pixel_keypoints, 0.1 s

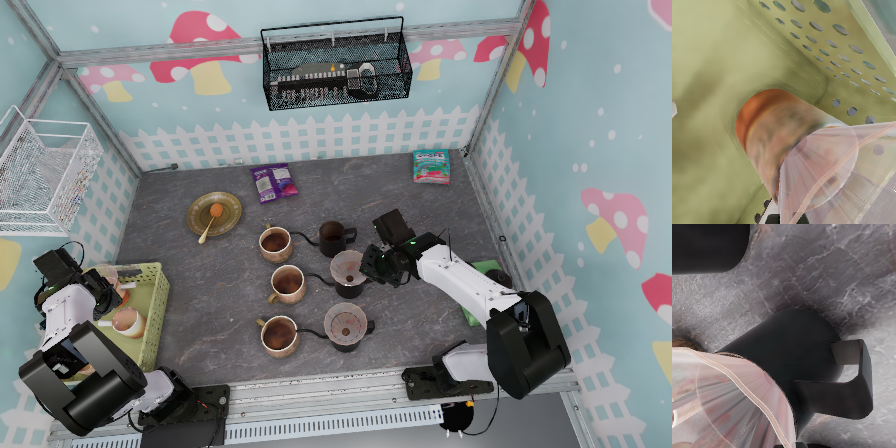R 77 122 904, -41 31 86, 84 49 22, 5. L -571 173 890, -32 17 93, -61 -79 -6, 7. Camera 933, -2 -55 -84

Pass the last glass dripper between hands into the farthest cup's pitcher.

R554557505526570505531575503 L255605500268600500273609500
